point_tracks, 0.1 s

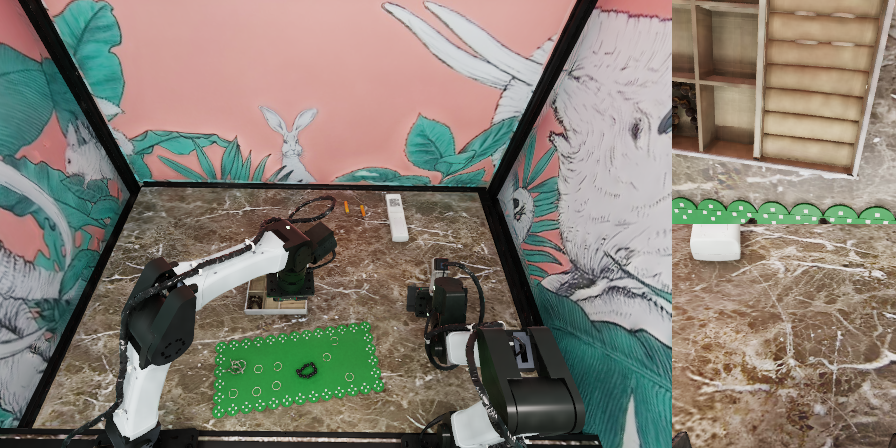R 244 161 938, 10 -30 95, 99 2 -10, 91. L -111 171 882, -14 53 84, 98 -1 18, 28. Camera 884, 2 -63 -78
0: (440.8, 313.2, 0.824)
1: (410.6, 287.4, 0.944)
2: (455.5, 289.1, 0.933)
10: (291.1, 275.1, 0.782)
11: (299.1, 295.8, 0.886)
12: (278.7, 296.7, 0.878)

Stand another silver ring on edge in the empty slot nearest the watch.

0: (440.8, 313.2, 0.824)
1: (410.6, 287.3, 0.944)
2: (455.5, 289.0, 0.933)
10: (291.0, 312.7, 0.728)
11: (295.6, 307.9, 0.849)
12: (274.0, 311.9, 0.837)
